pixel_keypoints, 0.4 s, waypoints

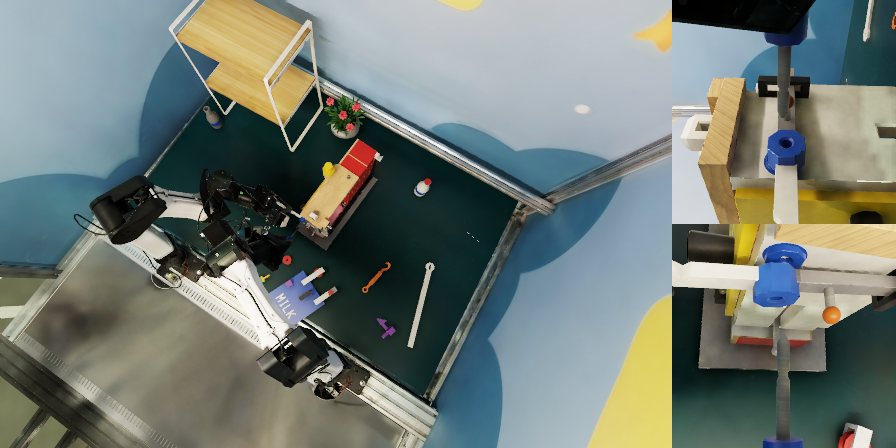R -139 50 848, 52 -21 83, 79 50 -36, 13. L -139 -42 879, 95 30 -6, -2 23 97, 10. Camera 1007, 1 -21 -98

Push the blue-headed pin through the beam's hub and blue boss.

R418546499447525497453530502 L414459499453479492453477503
